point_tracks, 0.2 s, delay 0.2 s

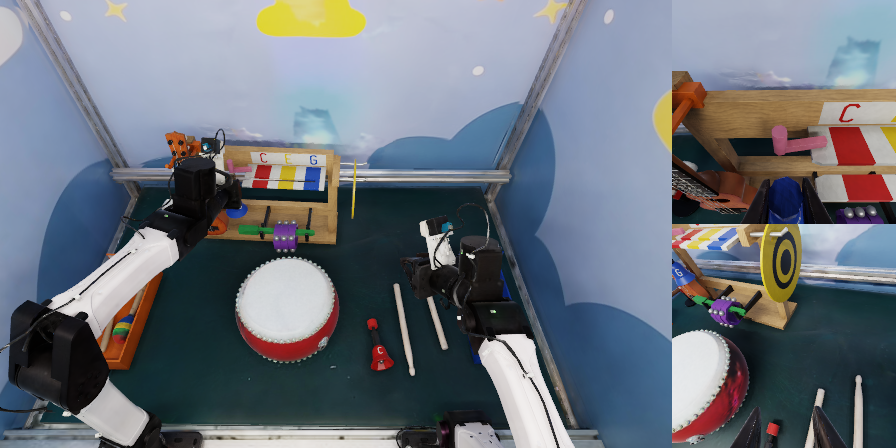R 157 75 773, -43 -27 86, 90 -19 39, 36. L -246 -104 854, 4 -49 87, 100 5 -1, 23. Camera 893, 1 -64 -77
0: (453.7, 284.9, 0.670)
1: (401.2, 264.0, 0.762)
2: (423.7, 257.8, 0.785)
10: (209.3, 201.3, 0.750)
11: (236.3, 178.5, 0.854)
12: (217.4, 177.5, 0.855)

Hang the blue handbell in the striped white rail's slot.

0: (480.4, 292.5, 0.645)
1: (433.3, 269.6, 0.753)
2: (459.2, 267.0, 0.764)
10: (209.3, 201.2, 0.750)
11: (231.2, 178.2, 0.854)
12: (222.3, 177.7, 0.854)
